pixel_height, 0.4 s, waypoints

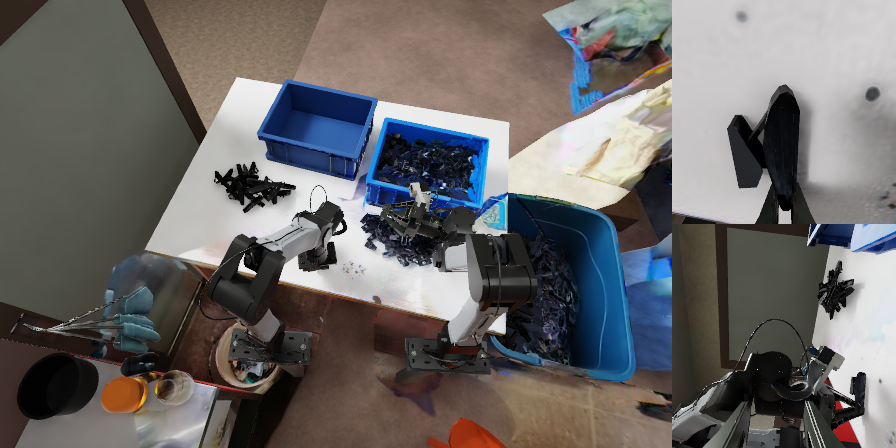R 123 789 448, -94 -4 33, -1 100 9, 38. L -57 946 358, 0 100 -1, 99 0 14, 10. Camera 959, -1 89 46, 100 1 0

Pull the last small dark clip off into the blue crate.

R386212170500500500501 L317264036499501501495
